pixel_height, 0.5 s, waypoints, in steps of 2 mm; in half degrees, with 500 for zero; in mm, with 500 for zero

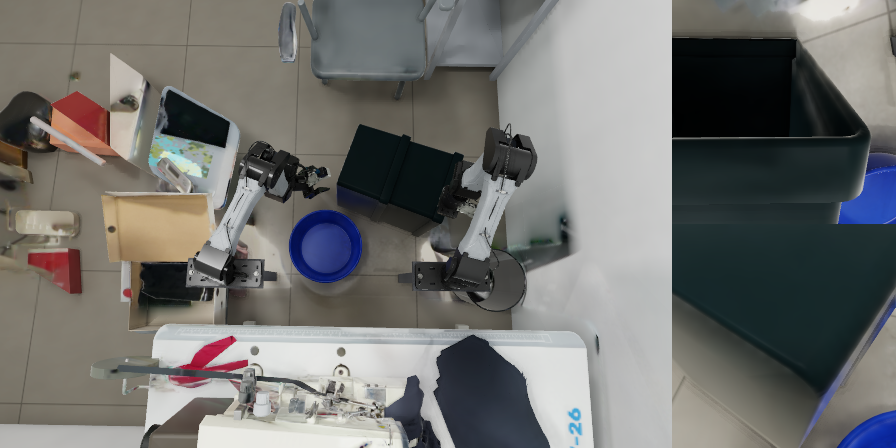R -43 1294 373, 80 56 20, 26 -2 -97, 60. L 387 1236 261, 3 100 -3, -34 -2 -94, 0. Camera 1705, 0 99 16, 100 0 0

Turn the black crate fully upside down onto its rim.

R324182206500500501501 L445207234498501496500
